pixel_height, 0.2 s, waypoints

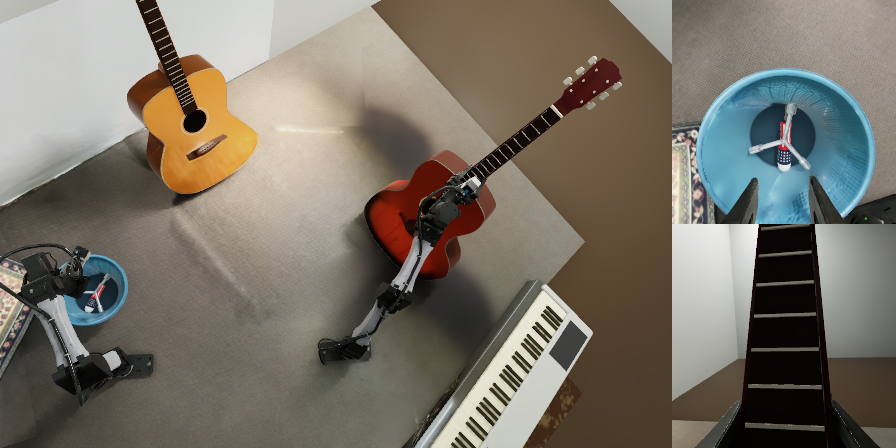R 715 1130 562, 66 -34 66, 72 4 -70, 57. L -507 1453 229, 11 94 32, 95 -1 -30, 34. Camera 1664, 20 93 30, 98 -21 0

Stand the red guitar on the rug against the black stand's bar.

R473171522497495499460 L081279211500500500501
